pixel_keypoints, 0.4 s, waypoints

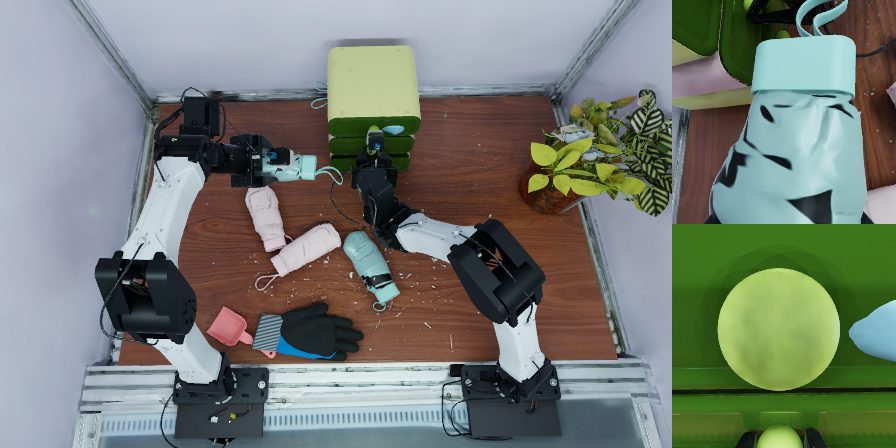R 84 -169 931, 0 -81 59, 100 -1 -1, 25. L -132 -125 843, 63 -4 78, 1 100 4, 50. Camera 927, -2 -35 -93

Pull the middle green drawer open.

R537449501530392501539392501 L391405500439426499438399501
